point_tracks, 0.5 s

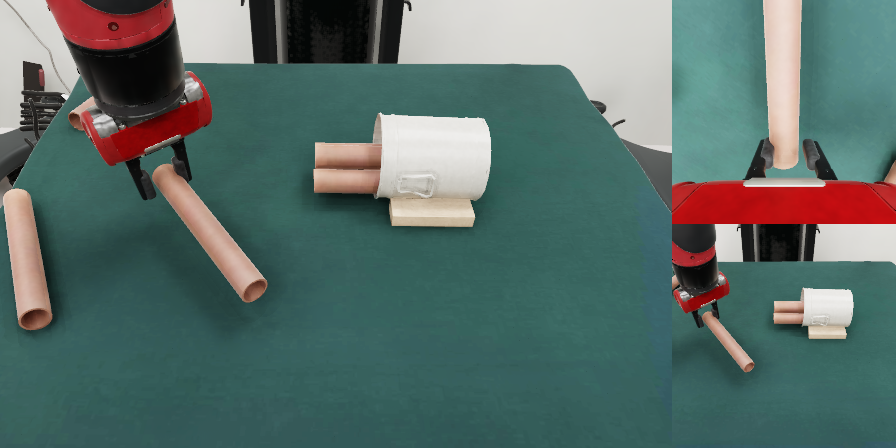R -168 -45 546, 0 64 76, -80 45 -38, 26. Camera 404, 3 -73 -68
0: (136.1, 78.5, 0.454)
1: (190.4, 170.1, 0.554)
2: (148.4, 189.3, 0.537)

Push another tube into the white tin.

0: (172.2, 77.0, 0.459)
1: (207.7, 154.4, 0.569)
2: (192.7, 178.6, 0.551)
